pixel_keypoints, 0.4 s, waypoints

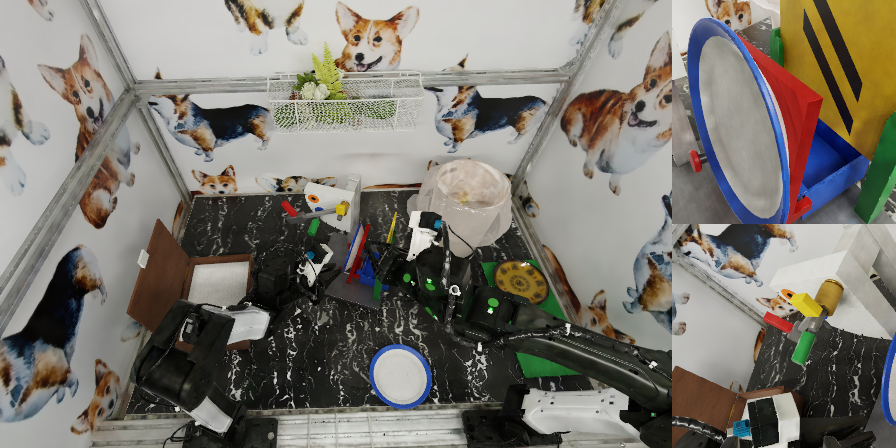R 80 46 684, -53 -46 71, 71 22 67, 35. L -6 117 879, 78 -28 56, 60 62 -51, 21. Camera 894, -1 -63 -77

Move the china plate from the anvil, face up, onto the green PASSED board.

R583587500530531497550538503 L467590518509570518502558514
